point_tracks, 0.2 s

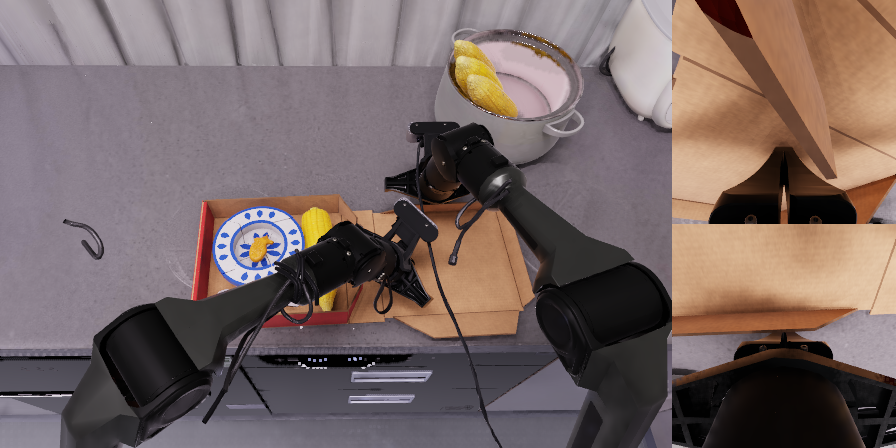R 159 -48 809, -1 21 98, -100 0 -1, 0. L 110 72 769, 41 15 90, -63 -66 40, 0. Camera 711, 0 -52 -85
0: (443.2, 175.0, 0.692)
1: (433.0, 196.6, 0.809)
2: (421.5, 196.6, 0.809)
10: (379.1, 261.3, 0.661)
11: (398.6, 263.0, 0.773)
12: (406.9, 271.5, 0.765)

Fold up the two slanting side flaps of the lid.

0: (443.9, 161.3, 0.688)
1: (432.8, 183.4, 0.806)
2: (421.3, 183.3, 0.806)
10: (375.0, 270.9, 0.677)
11: (390.9, 275.2, 0.790)
12: (398.9, 283.6, 0.782)
